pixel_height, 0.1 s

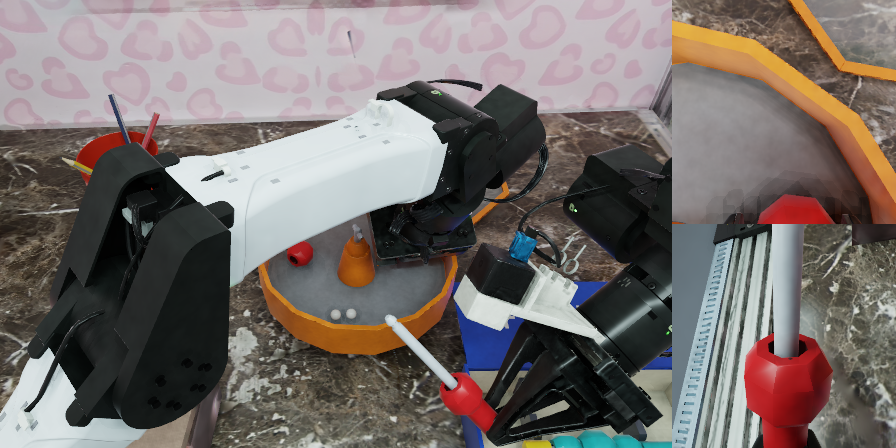R 123 397 203, -73 59 -35, -11 41 91, 15. L 78 471 453, -9 87 49, 98 0 19, 44. Camera 543, 0 70 71, 100 0 0

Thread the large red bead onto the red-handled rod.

R503419146500500500485 L403243074499499502479
